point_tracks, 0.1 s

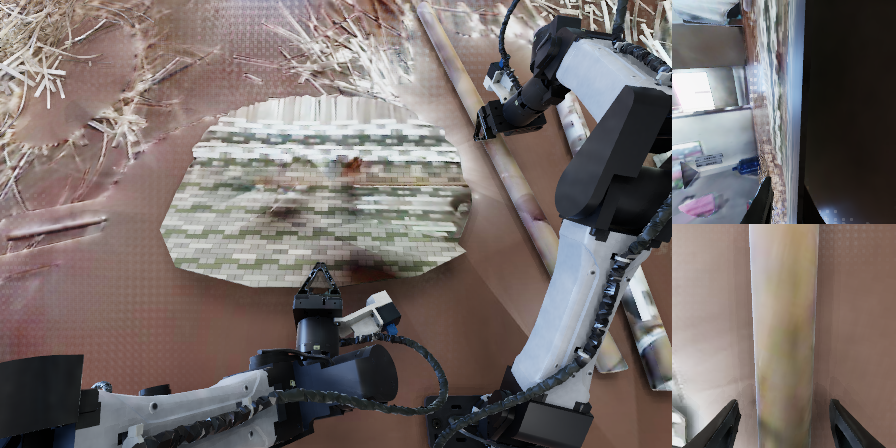R 335 -193 688, -5 18 98, 98 -19 9, 66. L -24 77 505, 0 -74 68, -1 68 74, 18. Camera 564, 1 -43 -90
0: (528.5, 103.0, 0.570)
1: (473.8, 137.2, 0.684)
2: (511.4, 130.5, 0.692)
10: (317.6, 349.3, 0.424)
11: (320.7, 279.5, 0.519)
12: (320.2, 266.0, 0.491)

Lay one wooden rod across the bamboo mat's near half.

0: (525.3, 109.9, 0.582)
1: (472.7, 143.4, 0.695)
2: (507.7, 137.3, 0.703)
10: (315.9, 350.9, 0.437)
11: (320.6, 295.5, 0.550)
12: (320.2, 270.2, 0.511)
